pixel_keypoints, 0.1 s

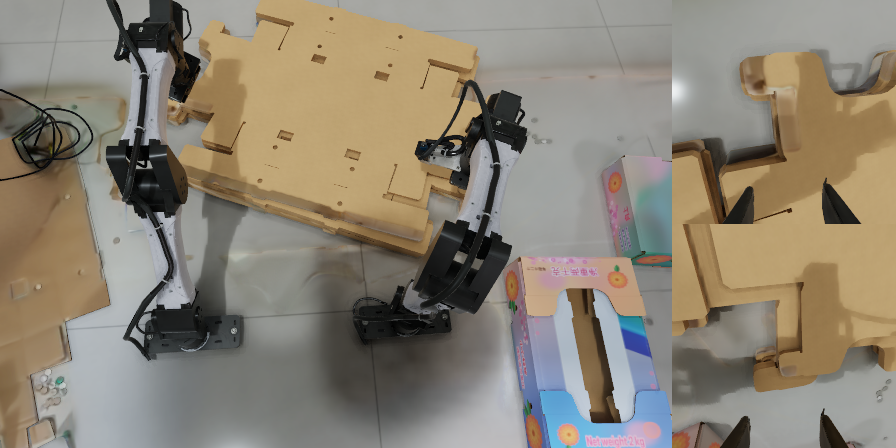R 272 -106 954, 5 12 99, 31 -95 10, 40. L -345 -306 1010, -17 3 99, 38 -92 9, 40. Camera 1007, 4 -36 -93

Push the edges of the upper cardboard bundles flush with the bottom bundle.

done
